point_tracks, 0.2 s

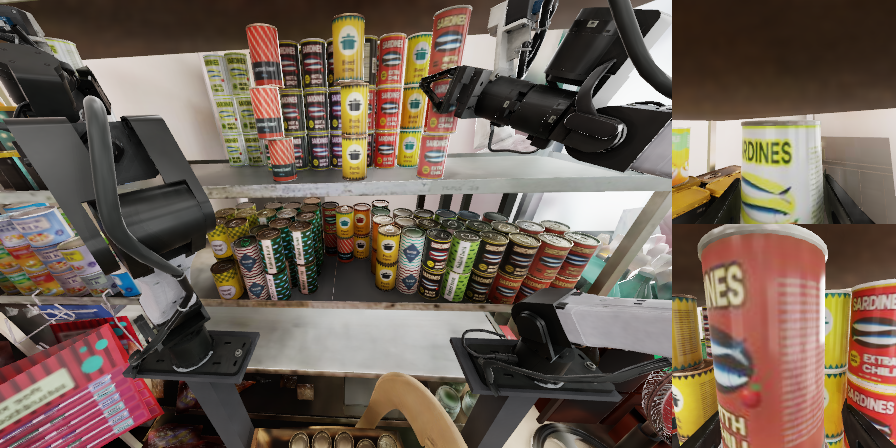R 188 -251 391, -55 -60 58, 83 -27 49, 78. L -504 -284 408, -43 -80 42, 87 -24 44, 53. Camera 425, -4 -89 -46
0: (507.6, 103.0, 0.322)
1: (423.4, 82.9, 0.367)
2: (455.7, 85.3, 0.415)
10: (60.5, 109.3, 0.357)
11: (93.3, 73.7, 0.424)
12: (38.3, 71.3, 0.392)

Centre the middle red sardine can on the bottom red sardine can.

0: (515.8, 109.2, 0.315)
1: (426.7, 93.8, 0.364)
2: (458.1, 94.3, 0.412)
10: (65.1, 108.1, 0.360)
11: (82.3, 72.6, 0.418)
12: (58.2, 71.8, 0.404)
